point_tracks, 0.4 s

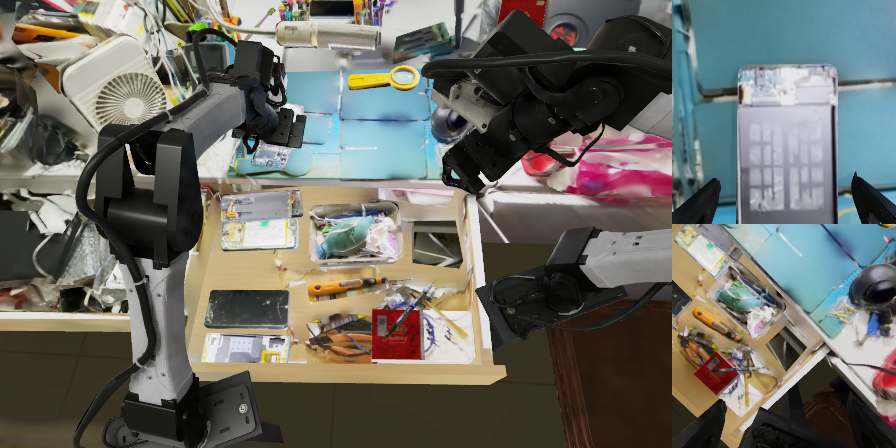R 187 -90 614, -22 16 96, 73 -63 27, 85. L -120 -182 886, 15 3 99, 97 17 -15, 92. Camera 714, -6 -46 -89
0: (522.8, 127.4, 0.499)
1: (444.4, 182.3, 0.600)
2: (492.9, 137.9, 0.629)
10: (257.5, 118.1, 0.767)
11: (303.3, 137.8, 0.878)
12: (250.5, 130.0, 0.894)

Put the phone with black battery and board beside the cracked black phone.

0: (523.1, 127.7, 0.499)
1: (444.7, 182.3, 0.600)
2: (492.9, 138.1, 0.628)
10: (258.0, 117.7, 0.769)
11: (303.8, 137.2, 0.879)
12: (251.0, 129.4, 0.895)
